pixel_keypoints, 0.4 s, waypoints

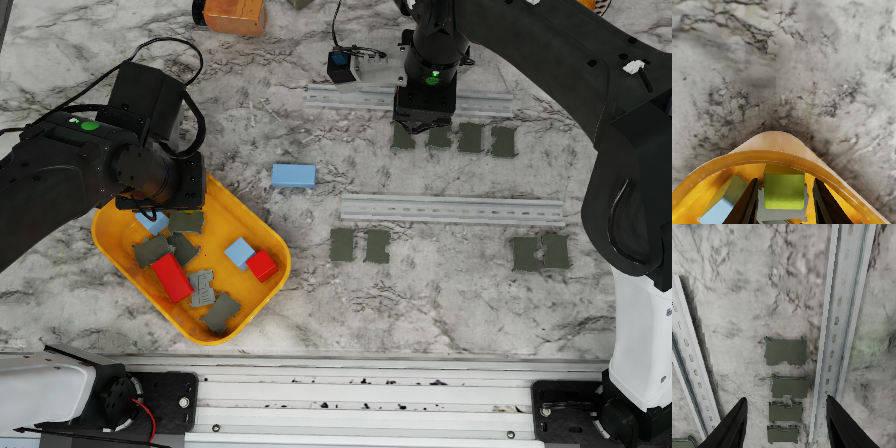R 100 -149 708, -6 28 96, 9 -95 29, 54. L -203 -45 729, 4 7 100, 100 -4 -4, 38. Camera 712, -5 -30 -95

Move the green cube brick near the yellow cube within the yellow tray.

R598246500576364501578291499 L314433509369455507329457507
